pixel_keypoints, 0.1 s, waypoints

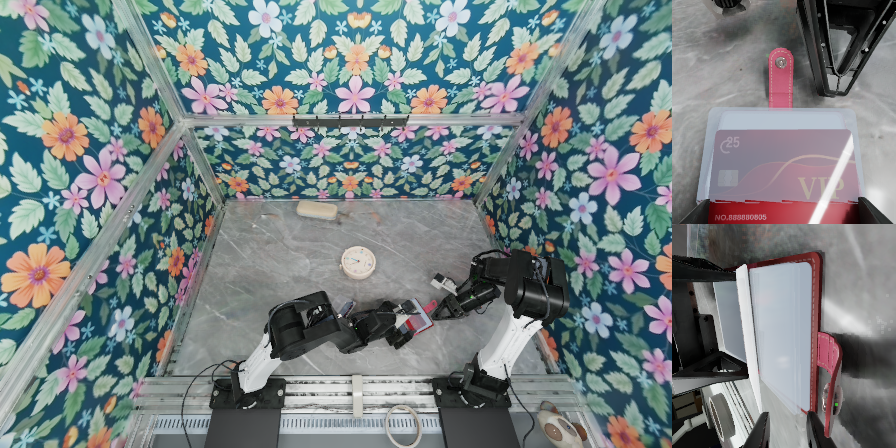R 326 298 882, -76 56 33, 56 32 77, 24. L 224 313 888, 78 2 62, 44 69 -57, 84. Camera 911, 0 -62 -78

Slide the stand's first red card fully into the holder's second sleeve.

R635609492598633490603634499 L542656499576663506560628493
